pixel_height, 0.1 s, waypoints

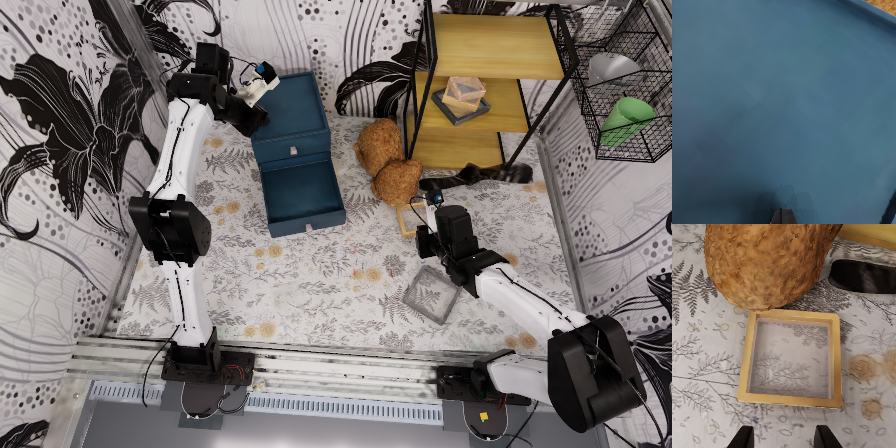R 223 826 411, -13 69 71, 98 -4 22, 29. L -166 684 619, 44 79 43, 70 -1 -71, 0. Camera 922, 0 89 46, 100 0 0

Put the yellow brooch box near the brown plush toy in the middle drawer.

R445220096493508504499 L262133212495499501500
